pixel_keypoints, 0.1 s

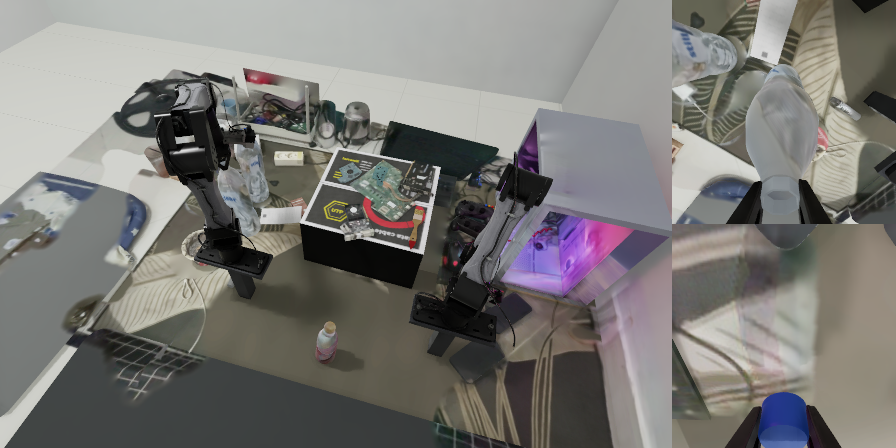R 373 242 1134, -2 63 77, -26 74 -61, 31. L -337 -182 1083, 5 59 81, 33 76 -57, 25. Camera 1083, 0 -62 -78

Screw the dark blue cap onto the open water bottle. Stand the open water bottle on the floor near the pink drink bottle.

R630584492619605491618622496 L373356490388409493386398489
